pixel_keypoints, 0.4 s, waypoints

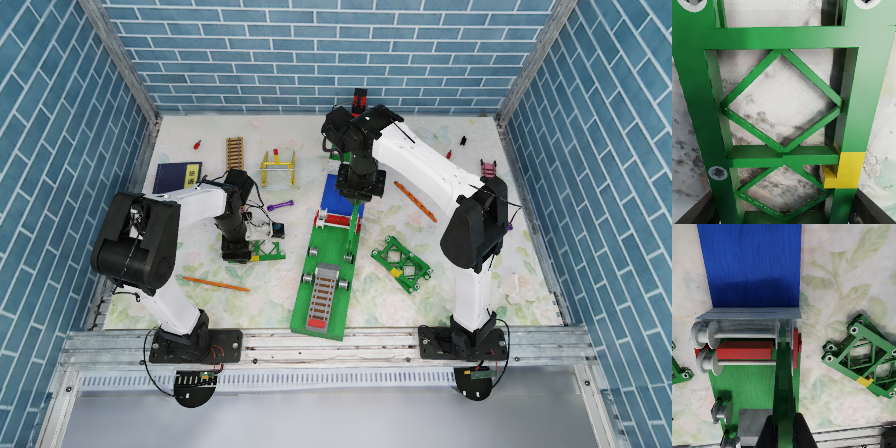R 50 -53 849, -4 46 89, 98 18 -5, 11. L -244 60 965, 1 49 87, 9 87 -48, 78. Camera 890, 2 -49 -87

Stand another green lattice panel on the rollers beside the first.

R524422515516467512525470512 L397501500408548510409519490
